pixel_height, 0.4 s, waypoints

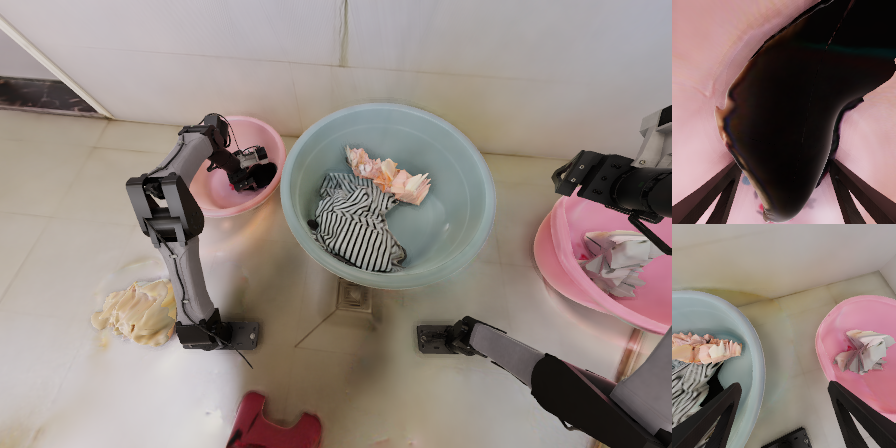R 434 354 214, 25 77 58, 92 0 -40, 91. L -314 713 457, 24 96 11, 42 0 -91, 91. Camera 728, -1 93 37, 100 1 0

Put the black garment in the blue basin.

R589183375500500500501 L254179010499501496439
